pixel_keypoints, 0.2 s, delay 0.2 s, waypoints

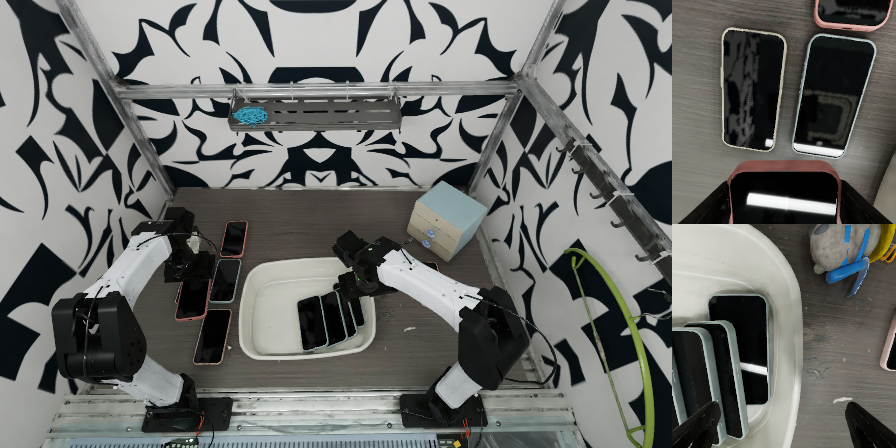R 82 174 845, 7 41 91, 98 -19 2, 90. L -383 144 875, -9 51 86, 99 -7 14, 74. Camera 885, 0 -63 -78

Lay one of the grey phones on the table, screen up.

R510588485492611490536598483 L333534528365554529336556536
